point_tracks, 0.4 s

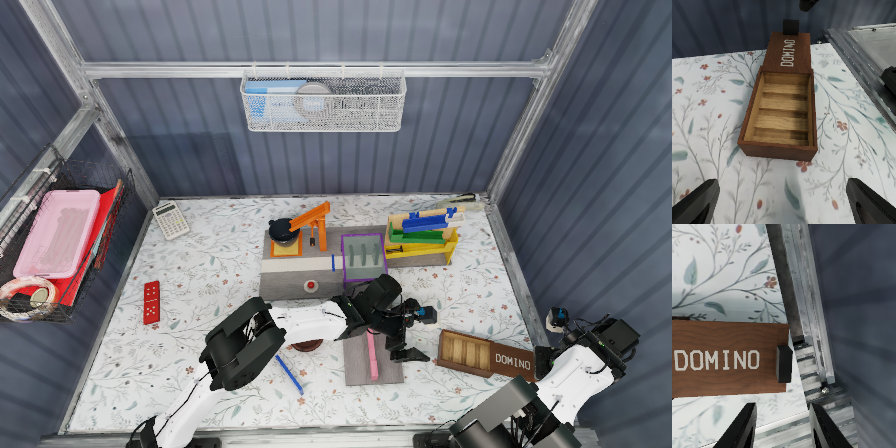R 466 313 798, 22 39 89, 96 7 -27, 36. L 211 273 876, 85 43 30, -17 77 -61, 88. Camera 925, -1 -63 -78
0: (569.5, 365.3, 0.691)
1: (535.9, 365.8, 0.806)
2: (564.6, 370.3, 0.791)
10: (383.7, 321.3, 0.840)
11: (424.1, 361.4, 0.843)
12: (425.0, 317.5, 0.909)

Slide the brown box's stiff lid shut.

0: (570.3, 364.8, 0.693)
1: (536.1, 364.3, 0.809)
2: (564.6, 368.6, 0.794)
10: (390.1, 323.9, 0.848)
11: (429.4, 364.8, 0.850)
12: (431.3, 321.2, 0.916)
